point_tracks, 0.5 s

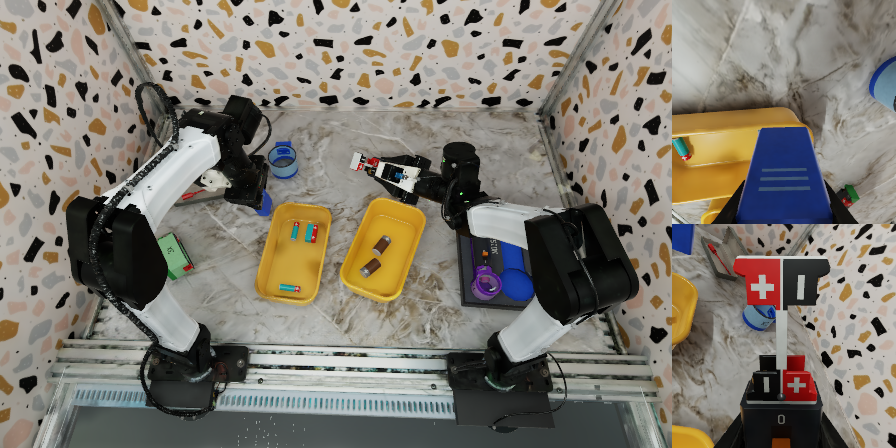R 105 -119 847, -77 -34 54, 30 -94 -17, 44. L -168 -60 832, 14 37 92, 13 -92 36, 44. Camera 842, -2 -50 -87
0: (432.4, 186.1, 0.782)
1: (378.9, 184.2, 0.852)
2: (388.2, 156.4, 0.842)
10: (237.9, 168.6, 0.722)
11: (261.7, 183.6, 0.843)
12: (255.7, 209.9, 0.821)

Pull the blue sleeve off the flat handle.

0: (432.5, 186.2, 0.782)
1: (379.9, 181.3, 0.851)
2: (387.2, 159.6, 0.843)
10: (239.2, 195.9, 0.800)
11: (252.7, 214.5, 0.917)
12: (249.3, 233.1, 0.893)
